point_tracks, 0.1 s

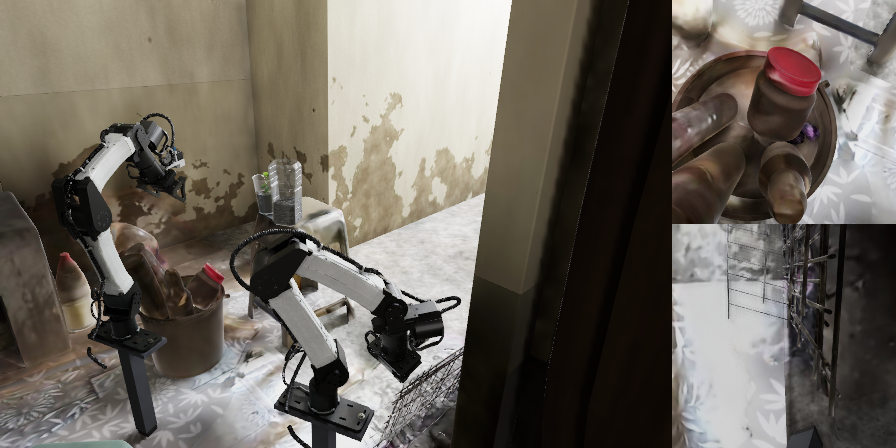R 138 341 1040, 11 70 70, 64 49 -59, 56. L -502 -85 1342, 19 61 77, 92 17 -36, 94. Camera 1107, 0 -92 -39
0: (394.3, 343.1, 0.956)
1: (383.6, 358.7, 1.062)
2: (406.9, 380.8, 1.018)
10: (149.5, 167.8, 1.249)
11: (185.0, 198.6, 1.321)
12: (155.5, 193.1, 1.362)

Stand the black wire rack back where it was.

0: (394.9, 343.8, 0.957)
1: (384.6, 359.3, 1.063)
2: (408.0, 381.5, 1.018)
10: (149.5, 167.8, 1.249)
11: (184.9, 198.6, 1.321)
12: (155.4, 193.1, 1.362)
